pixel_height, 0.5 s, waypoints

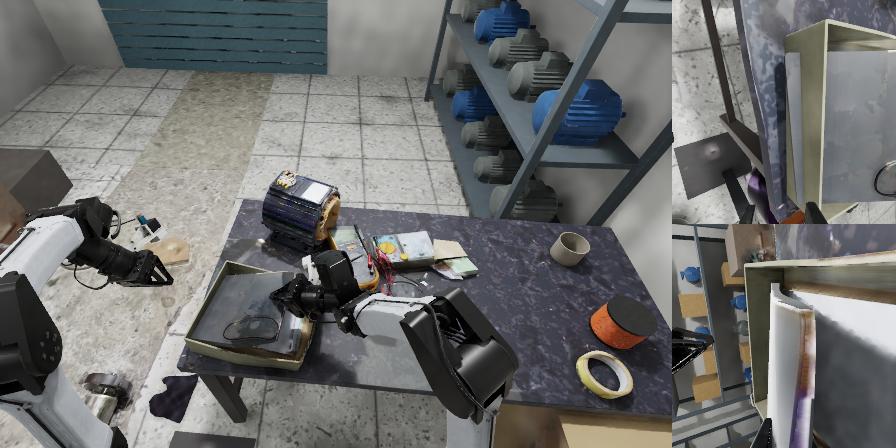R -119 705 414, -86 44 27, 44 90 -9, 14. L -369 674 434, 49 86 14, 87 -45 -21, 29. Camera 801, 2 74 67, 100 -2 0

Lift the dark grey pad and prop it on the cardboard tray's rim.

R276299088502501499486 L156272150509493503499
